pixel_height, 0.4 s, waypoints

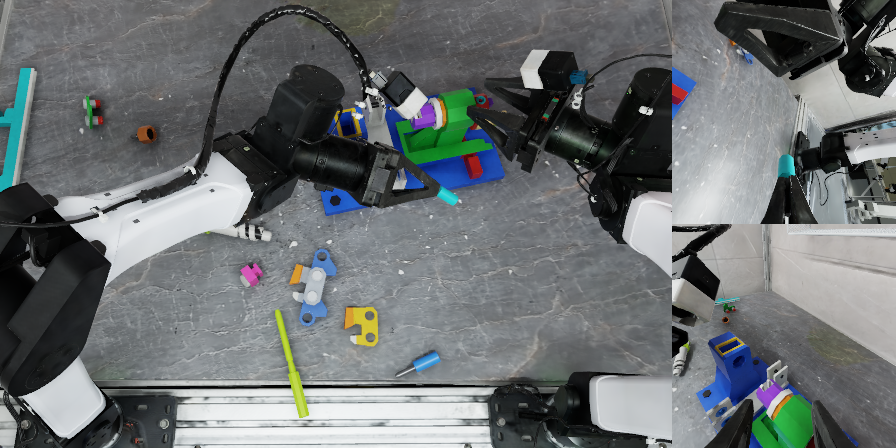R 191 625 371, -82 19 53, 54 -2 84, 43. L 115 640 263, 94 31 -13, 19 -81 -56, 4. Camera 815, 1 95 32, 100 -1 0

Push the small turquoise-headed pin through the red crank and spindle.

R490096218492505525499 L431130247496501466496
